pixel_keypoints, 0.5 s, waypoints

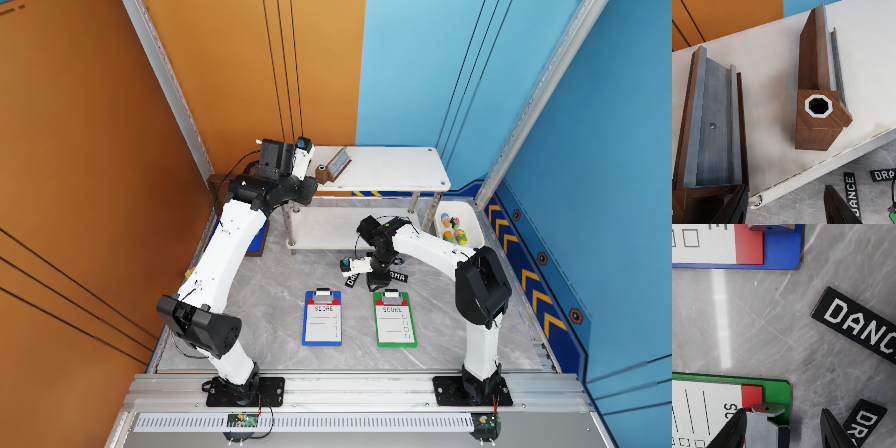R 113 187 882, -16 70 70, -2 -71 70, 49. L -80 -106 740, 30 -20 93, 91 35 -22, 50. Camera 863, 1 -65 -76

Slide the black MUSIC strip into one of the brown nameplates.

R533547524532595525521568521 L452442477487439470467428475
